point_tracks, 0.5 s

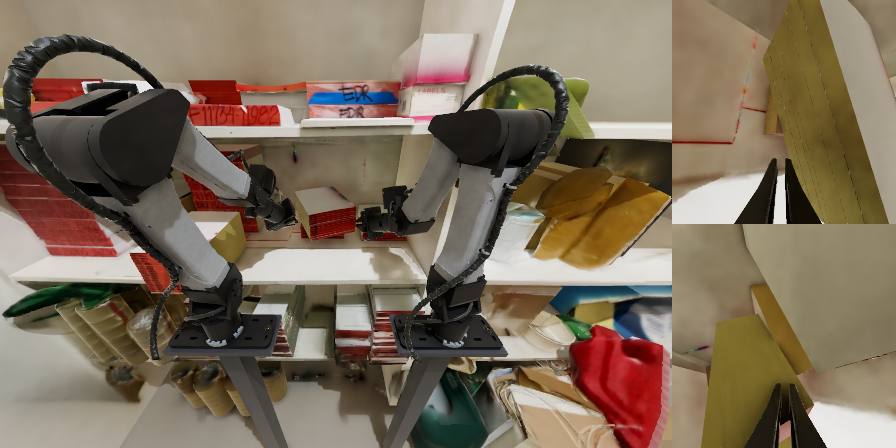R 77 -3 692, -54 1 84, 13 99 7, 10. L -144 -7 666, 37 26 89, 85 -47 -22, 10. Camera 413, 0 -87 -49
0: (382.8, 222.7, 0.591)
1: (357.0, 219.0, 0.691)
2: (358.1, 227.4, 0.693)
10: (270.2, 210.8, 0.558)
11: (297.3, 219.8, 0.662)
12: (290.2, 224.0, 0.669)

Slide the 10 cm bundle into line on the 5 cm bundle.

0: (382.7, 221.6, 0.593)
1: (356.9, 217.4, 0.692)
2: (358.0, 225.7, 0.695)
10: (269.8, 203.5, 0.559)
11: (296.3, 209.9, 0.667)
12: (289.2, 214.0, 0.675)
